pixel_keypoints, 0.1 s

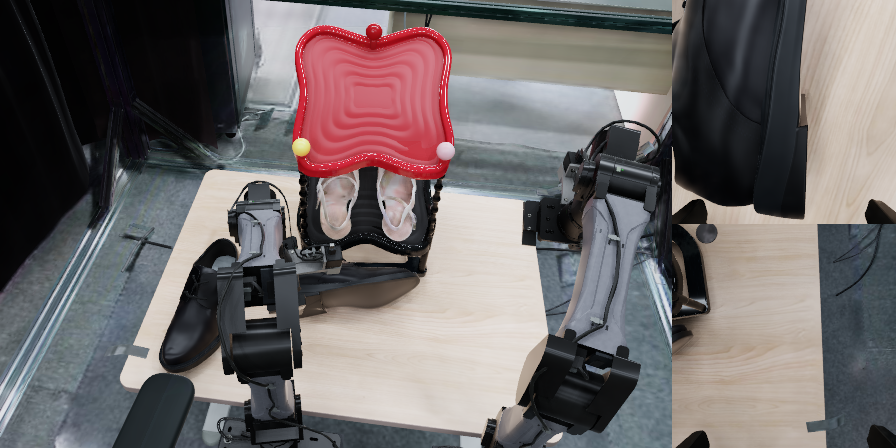R 350 23 912, 2 28 96, 99 13 -6, 92. L -79 121 1079, 25 51 82, 15 82 -56, 92. Camera 974, 1 -68 -73

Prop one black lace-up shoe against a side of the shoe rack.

L438543498467618509459537498
